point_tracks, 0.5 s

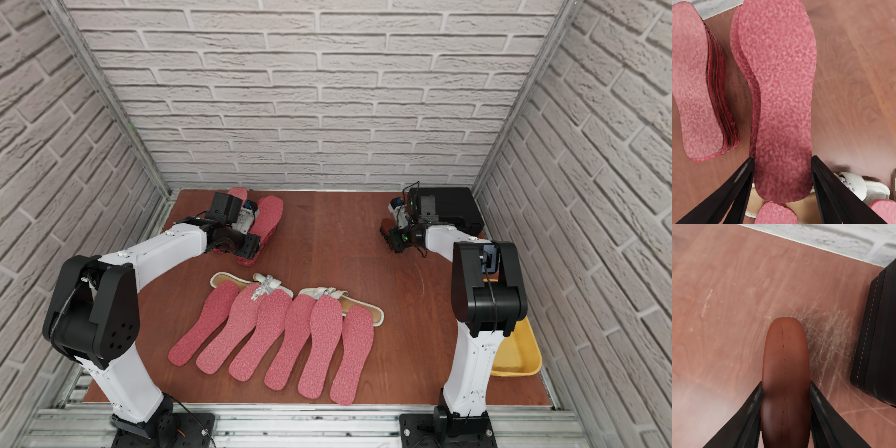R 190 37 940, -24 5 97, 93 -28 24, 43. L -258 60 861, 9 17 98, 94 31 -14, 56. Camera 802, 1 -63 -78
0: (414.4, 235.3, 0.823)
1: (387.0, 238.6, 0.932)
2: (404.3, 232.9, 0.947)
10: (229.4, 239.5, 0.743)
11: (259.3, 248.7, 0.856)
12: (235.8, 240.3, 0.866)

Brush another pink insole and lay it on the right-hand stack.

0: (414.4, 235.3, 0.823)
1: (389.0, 238.0, 0.934)
2: (402.4, 233.5, 0.945)
10: (228.6, 239.3, 0.754)
11: (255.1, 246.5, 0.870)
12: (234.7, 239.7, 0.876)
